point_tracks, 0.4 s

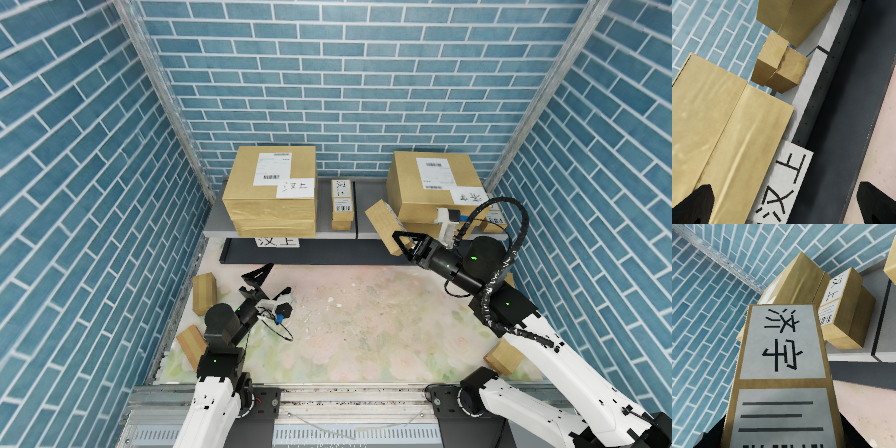R 155 33 646, -73 -47 50, 47 18 86, 60. L -154 148 734, 53 -63 57, 40 77 49, 91. Camera 881, 2 -64 -77
0: (449.2, 265.7, 0.586)
1: (396.9, 235.3, 0.611)
2: (405.9, 240.1, 0.680)
10: (246.5, 316.0, 0.666)
11: (288.4, 292.6, 0.762)
12: (267.6, 264.6, 0.707)

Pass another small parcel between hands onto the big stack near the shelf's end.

0: (482.3, 225.7, 0.556)
1: (431.3, 201.0, 0.631)
2: (440.7, 203.4, 0.655)
10: (223.4, 322.1, 0.664)
11: (262.6, 299.2, 0.777)
12: (229.9, 275.7, 0.754)
